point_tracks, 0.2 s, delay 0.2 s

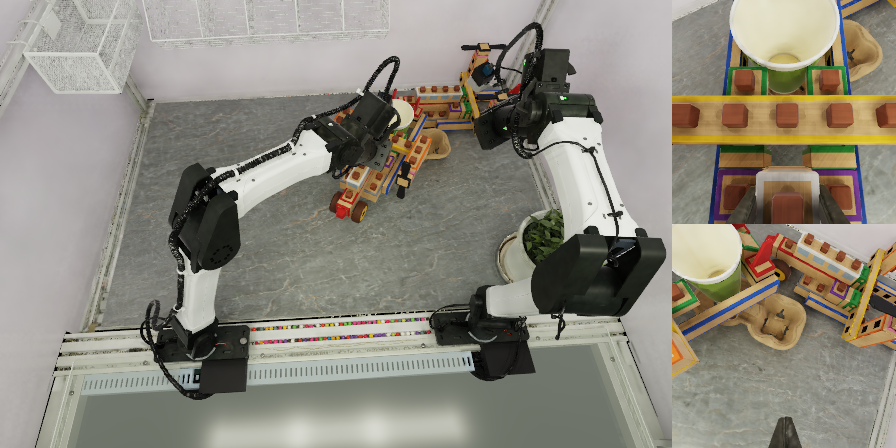R 302 -205 770, -16 -19 97, 87 -48 5, 0. L 85 -172 835, 32 -19 93, 89 40 -22, 31. Camera 844, -2 -47 -88
0: (516.6, 121.0, 0.653)
1: (476.2, 128.1, 0.769)
2: (484.3, 123.6, 0.770)
10: (359.8, 148.3, 0.724)
11: (383.9, 152.4, 0.829)
12: (363.3, 144.4, 0.841)

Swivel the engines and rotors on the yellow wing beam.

0: (516.7, 121.0, 0.653)
1: (476.2, 128.1, 0.769)
2: (484.3, 123.6, 0.770)
10: (360.7, 156.1, 0.742)
11: (378.4, 156.9, 0.851)
12: (370.5, 153.8, 0.856)
